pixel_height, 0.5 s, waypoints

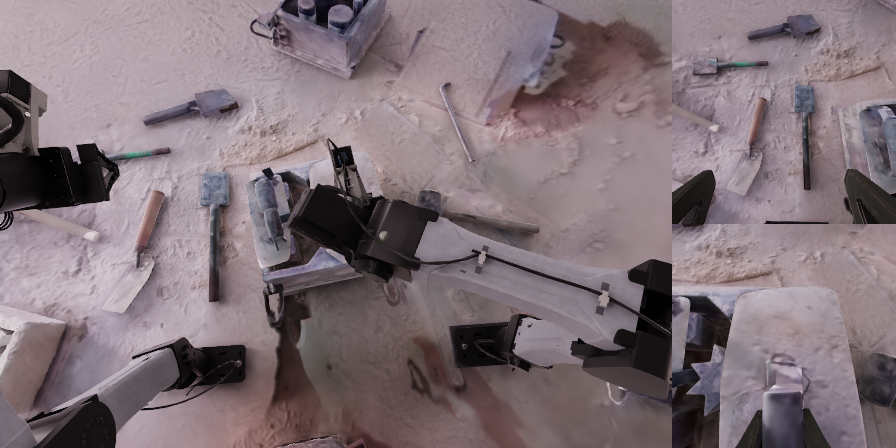R 22 573 197, -8 82 57, 98 -6 21, 26. L -348 425 194, -4 87 49, 99 -1 10, 92. Camera 773, 0 96 28, 100 0 0

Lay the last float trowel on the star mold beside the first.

R344204202508502505474 L077174349500500500500
